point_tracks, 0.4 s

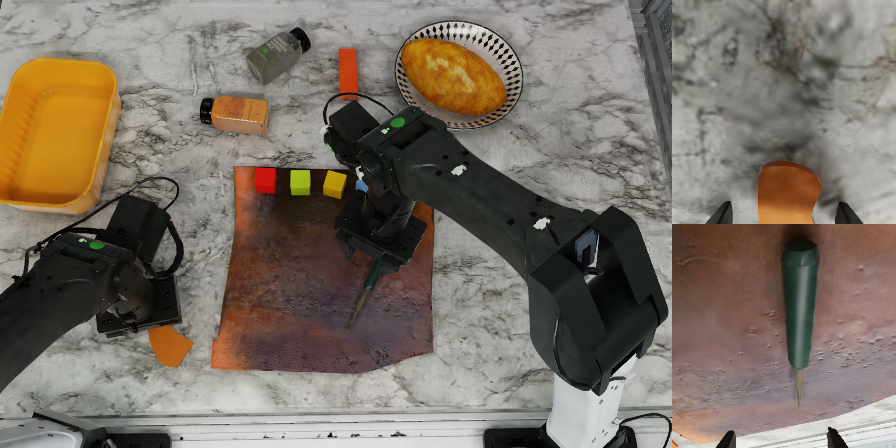R 44 49 821, -14 58 81, 88 45 -17, 43. L -256 129 856, -1 35 94, 98 -19 8, 51. Camera 863, 2 -36 -93
0: (387.3, 207.6, 0.724)
1: (347.9, 249.8, 0.826)
2: (389.2, 271.4, 0.815)
10: (127.8, 295.0, 0.744)
11: (179.5, 310.0, 0.859)
12: (128.9, 320.3, 0.853)

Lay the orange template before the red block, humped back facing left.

0: (385.5, 212.3, 0.745)
1: (344.9, 250.6, 0.847)
2: (386.0, 271.2, 0.839)
10: (127.8, 295.8, 0.745)
11: (178.9, 311.4, 0.860)
12: (129.4, 321.5, 0.854)
